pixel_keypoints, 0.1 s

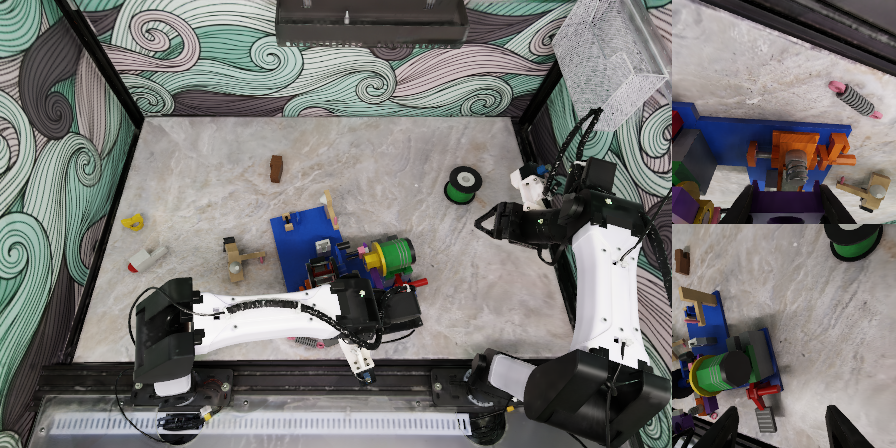R 301 5 762, -42 2 91, 89 22 40, 58. L 12 186 775, -8 20 98, -94 30 -14, 44. Camera 890, 1 -48 -88

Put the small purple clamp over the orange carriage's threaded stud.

R710503500640498501668510498 L509647510496636514505632506
